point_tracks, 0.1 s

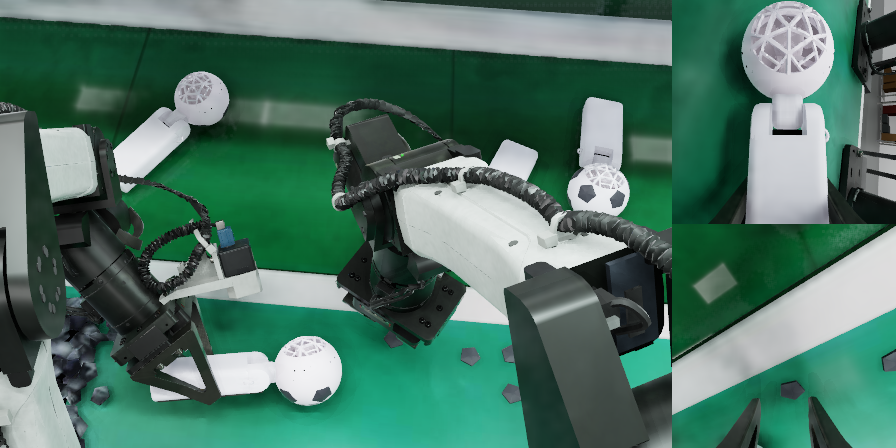R 58 98 738, -1 50 86, 81 51 -29, 34. L -121 146 694, 61 75 28, 16 23 -96, 44. Camera 709, 0 -52 -85
0: (404.3, 267.3, 0.634)
1: (371.7, 307.2, 0.745)
2: (416.5, 336.7, 0.730)
10: (119.7, 287.2, 0.660)
11: (207.1, 394.7, 0.663)
12: (207.8, 365.2, 0.725)

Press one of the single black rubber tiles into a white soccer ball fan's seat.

0: (403.5, 278.7, 0.649)
1: (372.5, 320.4, 0.758)
2: (416.5, 348.6, 0.742)
10: (119.8, 287.1, 0.660)
11: (207.4, 383.8, 0.684)
12: (207.6, 374.6, 0.703)
